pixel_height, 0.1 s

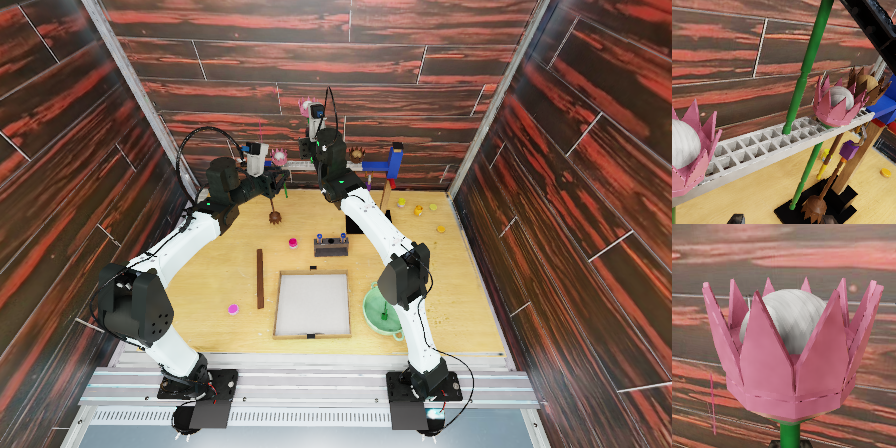R -63 415 684, -31 -9 95, 95 0 31, 8. L -145 514 606, 66 13 74, 75 -23 -62, 33. Camera 859, 2 78 63, 100 -2 0

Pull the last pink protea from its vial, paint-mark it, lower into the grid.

R309132428497500498498 L282172345500500500501
